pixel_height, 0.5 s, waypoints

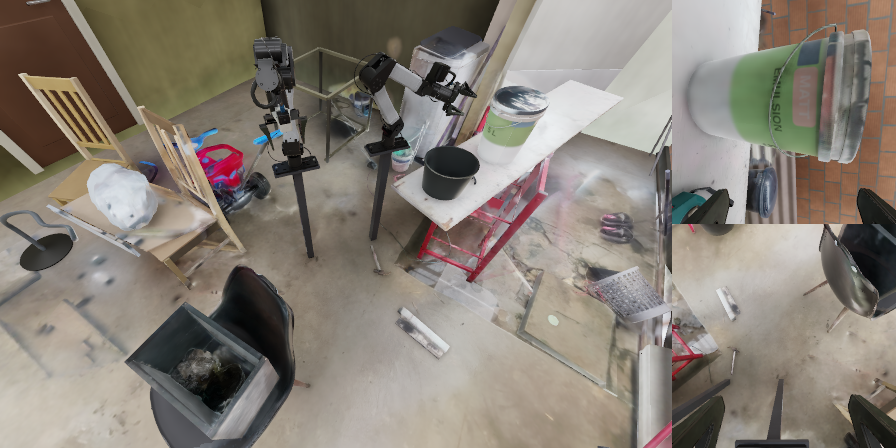R -155 489 699, 16 87 -47, -95 1 -30, 92. L 564 602 1123, 90 24 -38, 19 -97 -16, 87. Camera 810, -1 79 62, 100 1 0

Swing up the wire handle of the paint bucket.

R288143321 L469100211448470509501
